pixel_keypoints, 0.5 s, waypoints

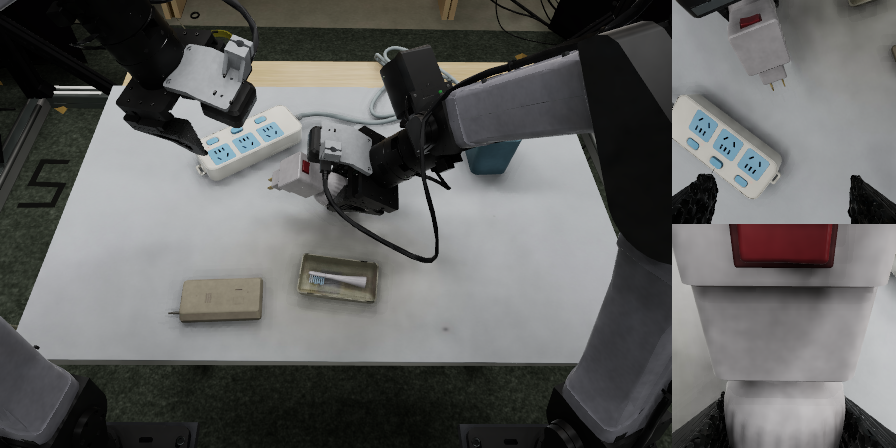R 1 -46 667, -64 29 71, 3 -91 40, 49. L -142 -114 536, 30 44 85, -38 87 -32, 66. Camera 567, 1 -56 -83

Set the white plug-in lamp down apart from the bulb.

R553428513471422489478399459 L380200508417371509449277509
